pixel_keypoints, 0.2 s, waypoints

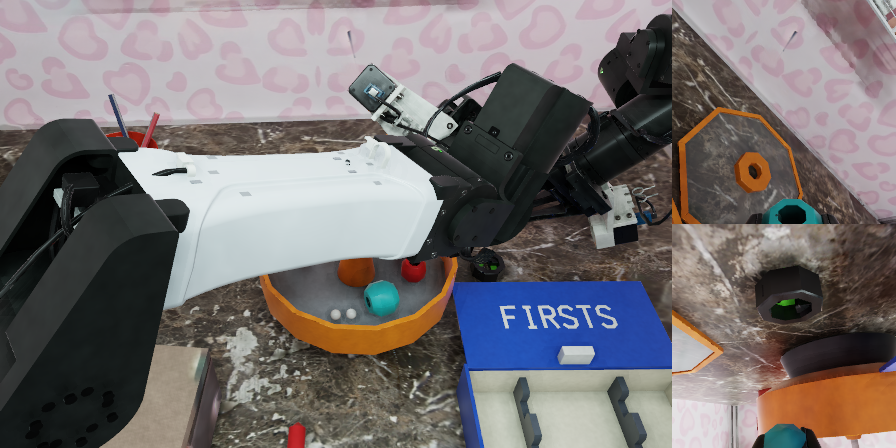R 206 -18 657, -68 52 51, -12 61 -78, 15. L 95 -96 597, -13 -46 88, 65 -71 -28, 25. Camera 543, 0 -71 -70

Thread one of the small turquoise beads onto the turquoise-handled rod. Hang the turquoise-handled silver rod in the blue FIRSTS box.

R777382499679468491681485509 L633443527606356525583394520
